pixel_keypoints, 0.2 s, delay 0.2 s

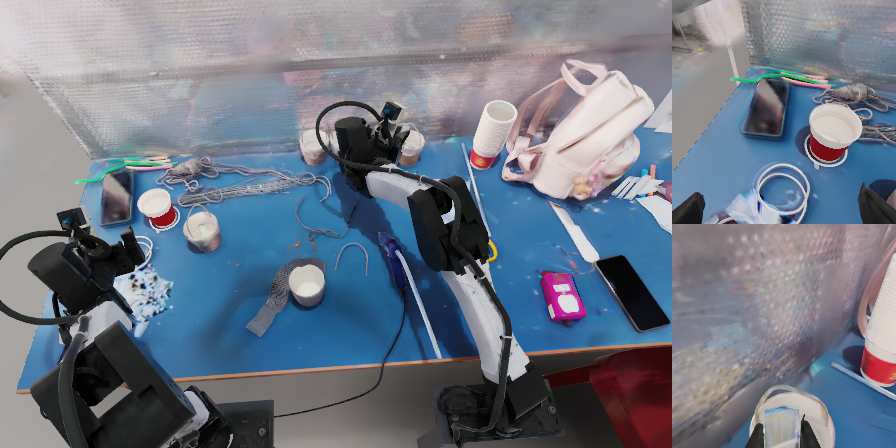R 158 -219 986, 69 -53 50, 72 58 -38, 18. L -444 29 791, -30 -54 79, 94 -29 16, 88. Camera 828, -1 -54 -84

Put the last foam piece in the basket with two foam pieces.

R537401514564364513574373514 L261582500299511499244534501
